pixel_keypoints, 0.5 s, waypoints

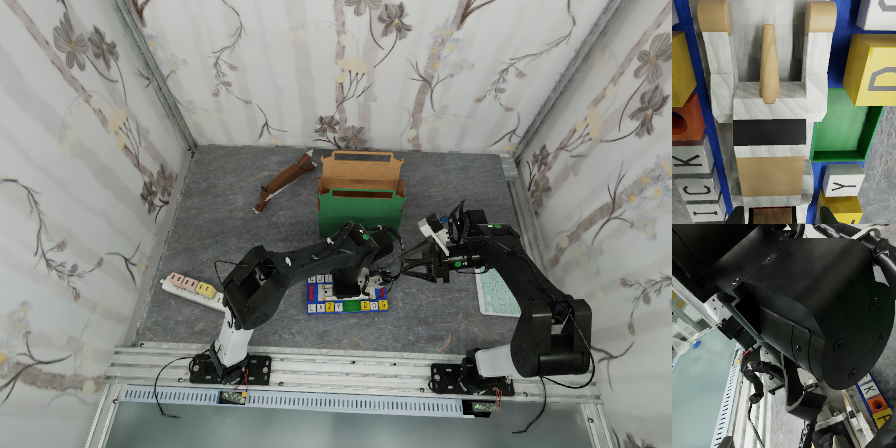R 163 95 828, -98 16 14, 6 -46 89, 46. L 11 175 947, -15 55 82, 5 83 -55, 36. Camera 974, 0 -50 -86

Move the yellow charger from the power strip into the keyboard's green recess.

R622552498572572497569552491 L511549439507598446505563451
